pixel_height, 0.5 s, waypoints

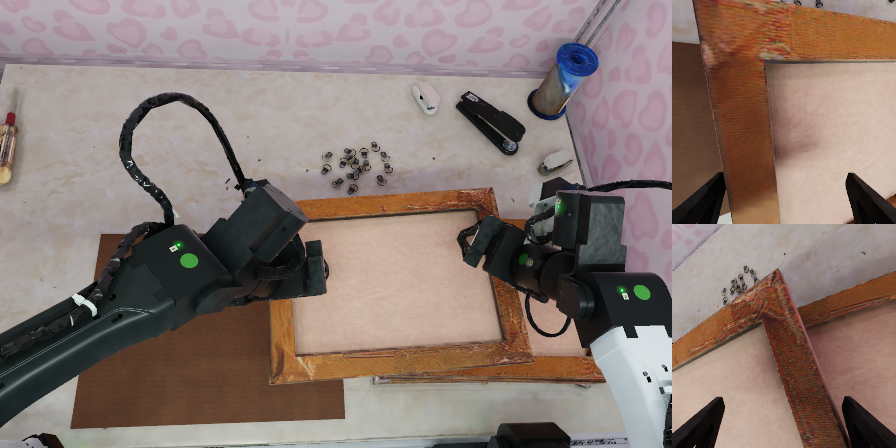R 275 672 292, -22 81 54, 88 40 -24, 91. L 1 687 253, 41 86 30, 90 -43 1, 91. Camera 863, 8 90 43, 100 -9 0

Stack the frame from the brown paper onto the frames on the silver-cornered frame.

R522256201493489516499 L403247236512500485499
